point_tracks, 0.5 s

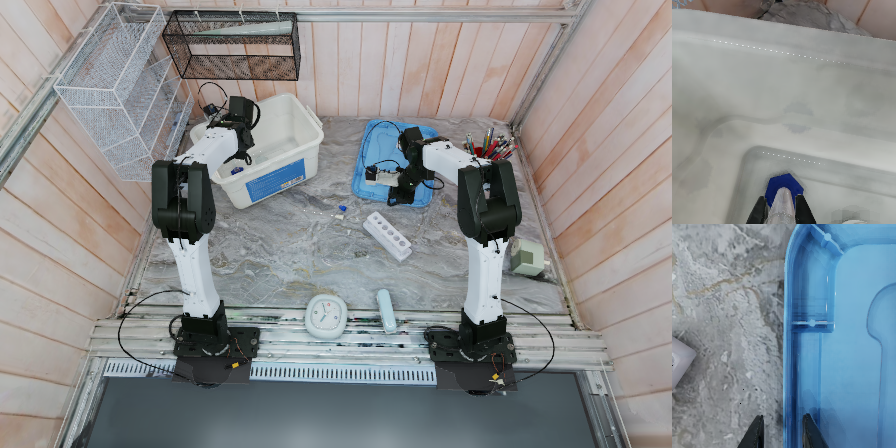R 163 -72 1038, -31 43 85, 22 -83 50, 22. L -317 -223 1029, -45 -8 89, 74 -59 32, 16. Camera 880, -1 -52 -86
0: (411.2, 177.6, 0.937)
1: (390.2, 205.5, 1.028)
2: (392.2, 194.0, 1.049)
10: (235.8, 142.7, 0.923)
11: (232.7, 144.5, 1.035)
12: (222.4, 150.8, 1.024)

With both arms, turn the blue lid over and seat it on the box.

0: (411.1, 178.2, 0.940)
1: (390.5, 202.8, 1.037)
2: (391.5, 197.4, 1.047)
10: (235.6, 143.7, 0.924)
11: (235.2, 144.2, 1.040)
12: (218.9, 153.9, 1.021)
